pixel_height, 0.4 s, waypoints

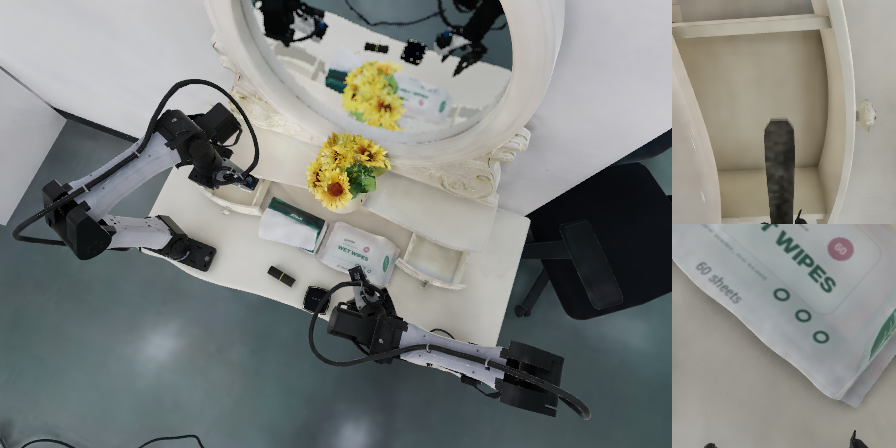R 67 1005 72, -5 85 53, 93 -15 33, 53. L -286 939 351, 3 100 0, -40 1 -92, 8. Camera 1238, -1 97 24, 100 1 0

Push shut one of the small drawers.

R411299216532548510501 L222178299500500500492
